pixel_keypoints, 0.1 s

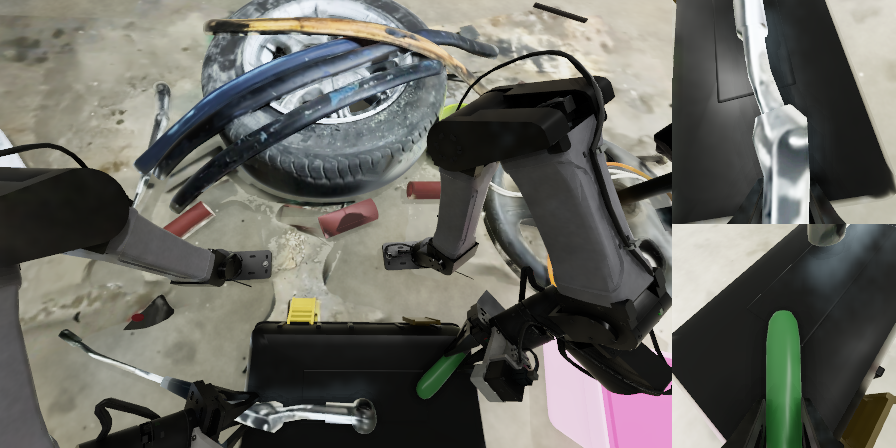R 214 238 384, -60 68 42, -62 -73 30, 27. L -143 303 355, 63 25 74, -21 97 -15, 29. Camera 568, 4 -30 -95

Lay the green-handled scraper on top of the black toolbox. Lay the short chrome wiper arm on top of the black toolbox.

R682652506623706522614691502 L323844494410800501413779492
